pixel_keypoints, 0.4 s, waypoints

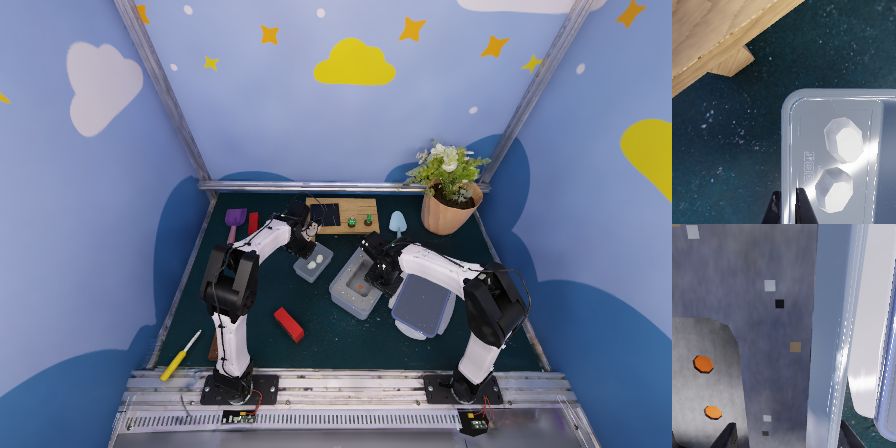R 141 208 894, -4 55 83, 82 50 -29, 51. L -110 100 971, 15 40 90, 82 46 -34, 5. Camera 880, 2 -63 -78

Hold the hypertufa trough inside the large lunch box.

R550575511536590509552605511 L459527504473549500464541506
